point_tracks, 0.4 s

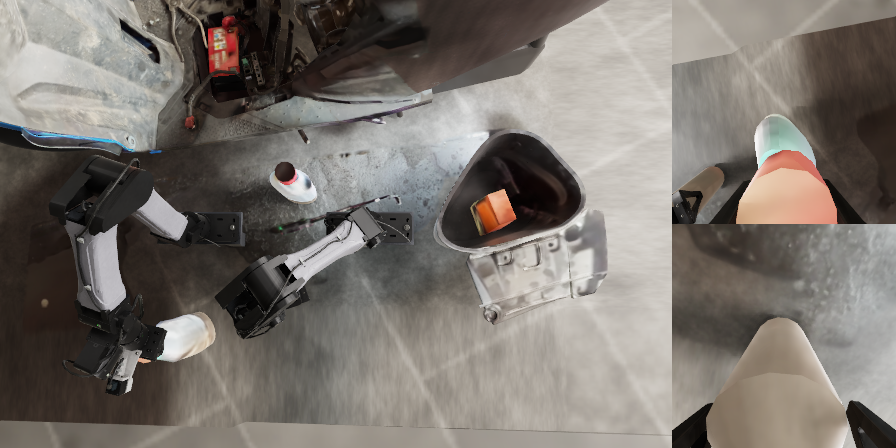R -145 195 1218, 3 -3 100, 94 -34 -3, 92. L -429 287 984, -5 51 86, -98 -20 6, 48. Camera 1362, -7 -13 -99
0: (278.1, 301.1, 1.098)
1: (266.7, 299.0, 1.220)
2: (303.4, 285.9, 1.216)
10: (130.6, 333.4, 0.881)
11: (135.3, 345.6, 0.986)
12: (163.5, 351.9, 0.982)

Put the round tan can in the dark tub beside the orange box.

0: (278.0, 301.2, 1.098)
1: (276.7, 295.4, 1.219)
2: (293.2, 289.6, 1.217)
10: (130.6, 333.4, 0.881)
11: (144.0, 347.6, 0.984)
12: (154.8, 350.0, 0.983)
